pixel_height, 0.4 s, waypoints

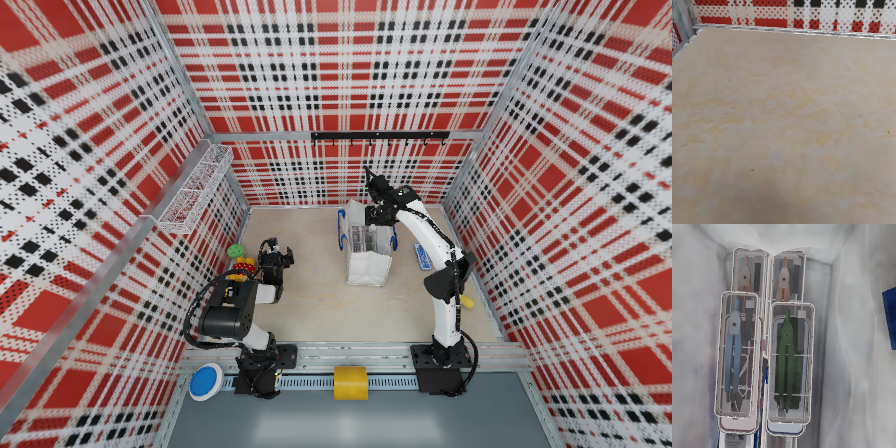R 149 632 543, -6 90 44, 100 6 2, 59. L -265 787 509, -20 32 93, 98 3 20, 91. Camera 895, -1 77 64, 100 1 0

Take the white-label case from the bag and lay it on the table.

R368235163491506492499 L277251108500500500500
